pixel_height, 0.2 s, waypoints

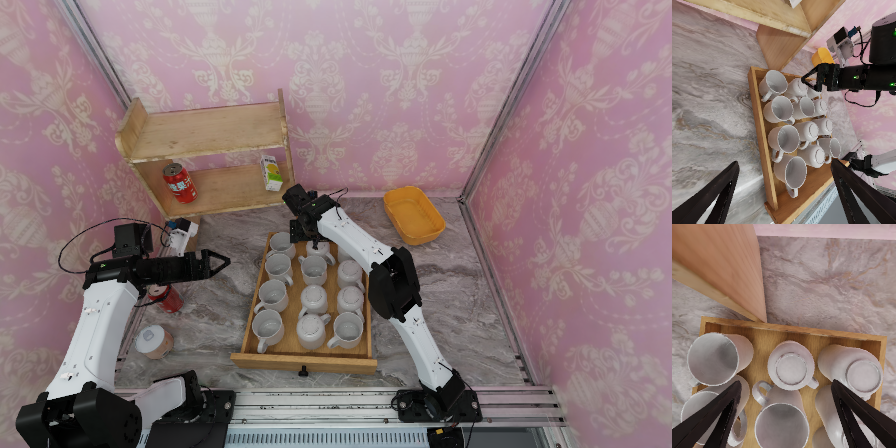R -71 745 566, -5 90 44, 100 2 7, 93. L -310 647 401, 57 63 52, 81 -55 -22, 95. Camera 890, 0 77 63, 100 1 0

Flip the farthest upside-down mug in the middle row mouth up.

R316233135500499501501 L217263243498500494501
